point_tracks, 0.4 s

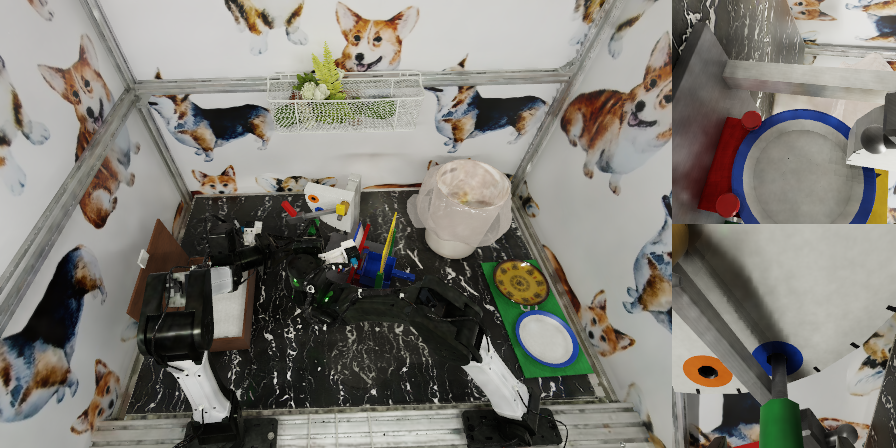R -55 18 867, 6 -76 65, 12 65 75, 45. L -125 60 932, 83 -24 51, 20 -72 -66, 39. Camera 894, -1 -63 -77
0: (308.7, 271.9, 0.789)
1: (311.6, 222.6, 0.843)
2: (316.1, 239.1, 0.891)
10: (246.3, 259.3, 0.871)
11: (290.6, 238.8, 0.912)
12: (288.1, 253.8, 0.951)

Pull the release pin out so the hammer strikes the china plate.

0: (309.3, 269.3, 0.793)
1: (310.7, 220.1, 0.846)
2: (315.3, 236.6, 0.895)
10: (246.3, 259.3, 0.871)
11: (290.6, 238.6, 0.912)
12: (288.1, 254.0, 0.952)
